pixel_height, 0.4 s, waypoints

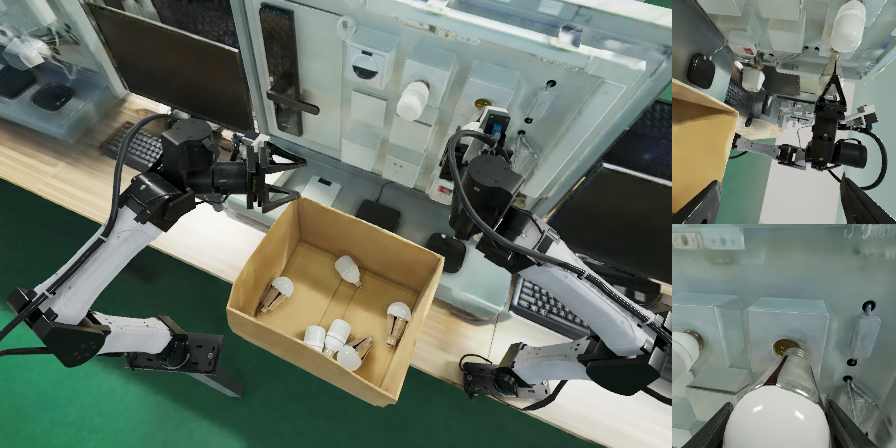R 257 495 478, 26 2 96, 96 -1 -26, 60. L -64 551 421, 96 21 16, 19 -97 13, 77. Camera 982, 1 86 51, 100 -1 0

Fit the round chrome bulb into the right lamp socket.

R475126487500494500474 L296179431500500500501
